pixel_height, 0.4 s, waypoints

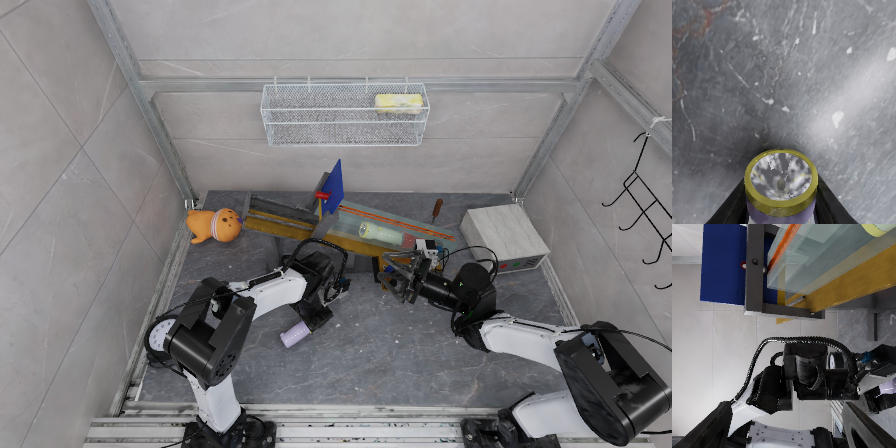R 108 657 414, -90 -4 43, -4 100 1, 80. L -55 867 386, 9 99 7, 62 0 -79, 45. Camera 896, 0 77 63, 100 0 0

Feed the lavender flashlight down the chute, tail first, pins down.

R385267239553503475478 L316311070501500499455
